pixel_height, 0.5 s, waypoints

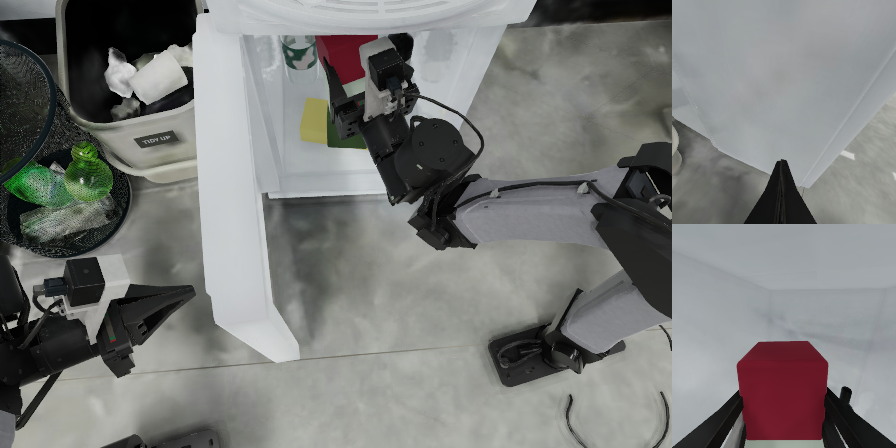R 20 478 407, -39 -18 90, 92 -5 39, 59. L -169 506 107, 87 24 43, 47 -13 -87, 0. Camera 745, 0 94 35, 100 0 0

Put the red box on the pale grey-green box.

R357057268502502506459
